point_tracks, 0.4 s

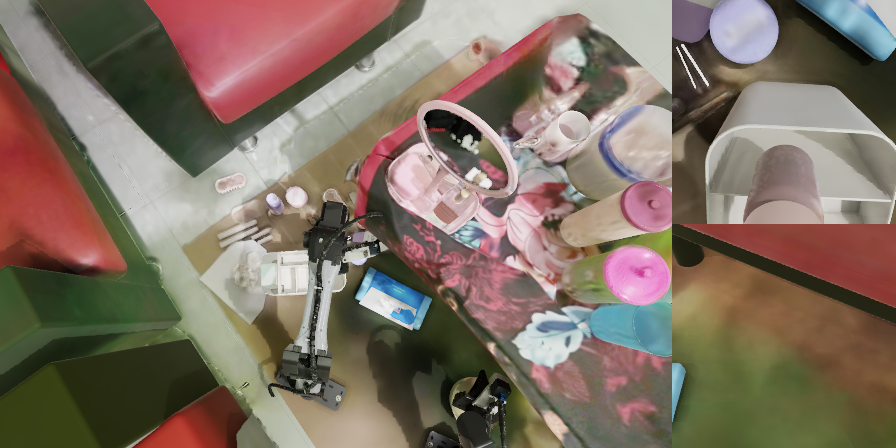R 353 366 938, 35 -64 69, 91 40 -10, 0. L 3 93 1018, 12 23 97, 14 96 -25, 31. Camera 1222, 0 -22 -97
0: (476.8, 424.6, 0.855)
1: (478.0, 373.6, 0.939)
2: (485.8, 377.2, 0.937)
10: (331.0, 251.9, 0.902)
11: (338.5, 268.9, 1.012)
12: (335.7, 249.9, 1.024)

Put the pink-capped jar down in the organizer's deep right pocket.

0: (476.8, 424.6, 0.855)
1: (477.9, 373.6, 0.939)
2: (485.9, 377.2, 0.937)
10: (330.2, 257.6, 0.891)
11: (337.3, 268.5, 1.004)
12: (336.8, 260.8, 1.009)
